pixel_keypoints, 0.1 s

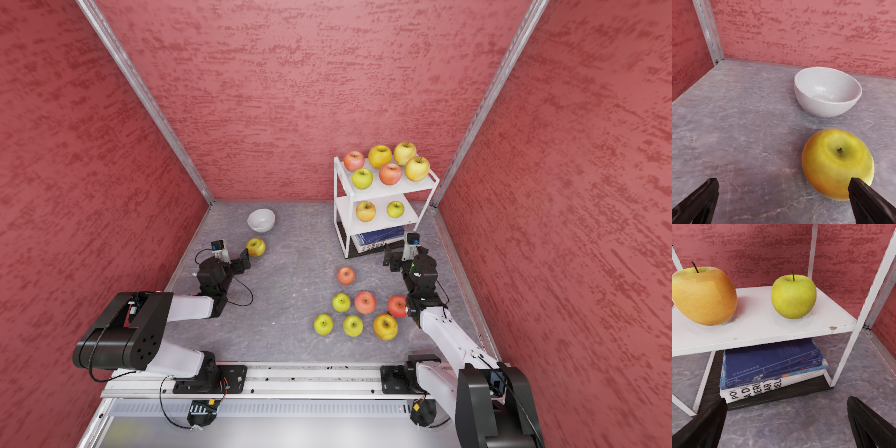R 223 76 745, -4 -59 80, 100 -3 3, 91. L -394 112 823, -13 -53 84, 99 -14 7, 91. Camera 799, 1 -64 -77

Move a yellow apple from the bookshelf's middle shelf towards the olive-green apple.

R567563478537524467568519477
